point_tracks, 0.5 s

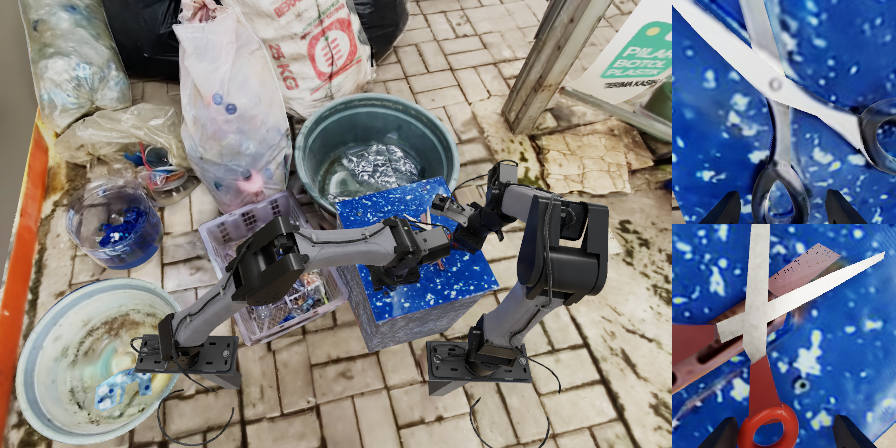R 298 29 999, -26 30 92, 50 -77 40, 59. L 128 128 949, 4 37 93, 98 -19 3, 54. Camera 908, -2 -48 -88
0: (485.8, 220.7, 0.890)
1: (450.4, 248.6, 0.984)
2: (462.7, 223.6, 1.015)
10: (395.4, 264.5, 0.838)
11: (406.0, 275.7, 0.950)
12: (375.1, 281.8, 0.948)

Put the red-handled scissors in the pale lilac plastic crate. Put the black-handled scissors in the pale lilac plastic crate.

0: (484.5, 222.0, 0.891)
1: (453.4, 240.5, 0.996)
2: (456.4, 234.2, 1.004)
10: (394.9, 265.9, 0.838)
11: (393.7, 279.5, 0.950)
12: (385.4, 281.1, 0.949)
